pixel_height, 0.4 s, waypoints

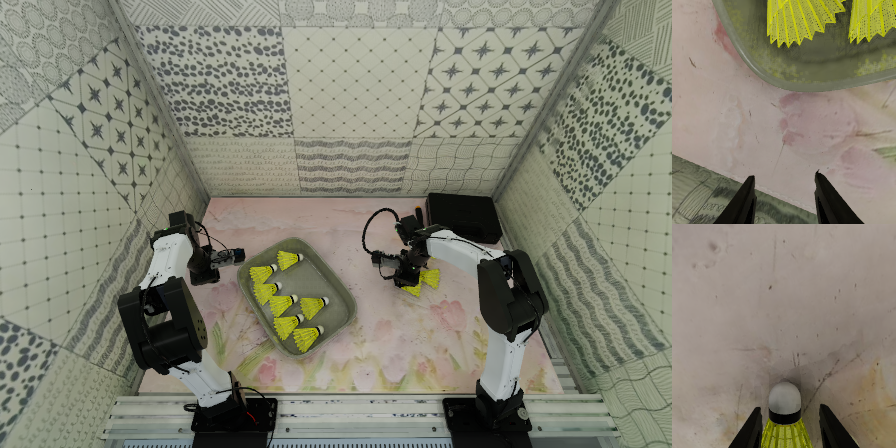R 203 839 466, -16 98 7, 28 -2 96, 40. L -357 772 443, 2 98 21, 31 19 -93, 41. Camera 878, 0 77 63, 100 0 0

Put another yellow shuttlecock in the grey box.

R399282022499502500501 L214274107500500500501
